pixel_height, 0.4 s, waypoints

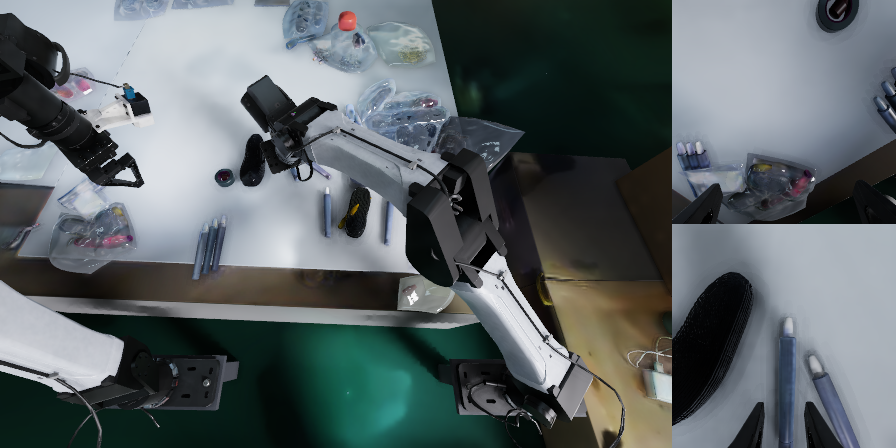R -116 504 408, -24 83 50, 91 0 43, 31. L -404 416 313, 2 100 9, 74 4 -67, 94. Camera 554, -1 91 42, 100 1 0

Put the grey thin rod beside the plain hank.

R311155079499471499501 L122167138500500500501
